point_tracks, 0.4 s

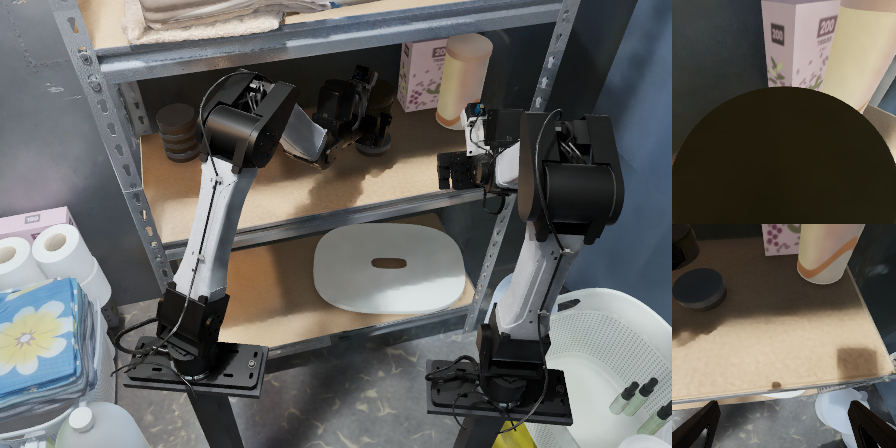R 245 -109 1097, -12 -15 98, 99 -11 10, 94. L 72 -227 1190, 47 -39 79, 87 36 -33, 78. Camera 823, 0 -67 -74
0: (488.6, 170.1, 0.979)
1: (435.7, 169.6, 1.091)
2: (493.2, 163.7, 1.103)
10: (344.6, 129.4, 1.094)
11: (392.4, 121.4, 1.173)
12: (350.2, 107.2, 1.206)

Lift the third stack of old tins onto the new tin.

0: (488.5, 170.1, 0.979)
1: (435.4, 169.6, 1.091)
2: (493.3, 163.7, 1.103)
10: (346.1, 127.4, 1.095)
11: (392.2, 115.8, 1.172)
12: (354.8, 103.2, 1.201)
